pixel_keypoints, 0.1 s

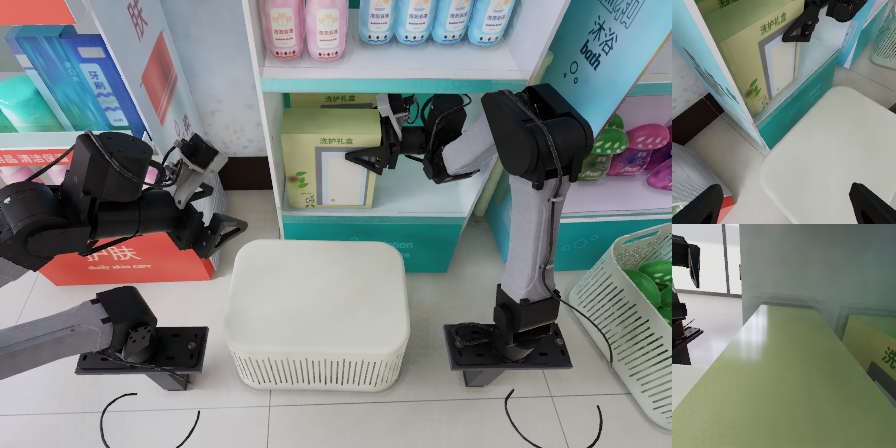R 30 -167 802, -100 0 -4, -2 -86 51, 79. L -175 -25 624, 59 -9 80, 66 61 -43, 92. Camera 724, 2 -59 -81

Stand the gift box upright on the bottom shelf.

R574385508517414504514360516 L312483500
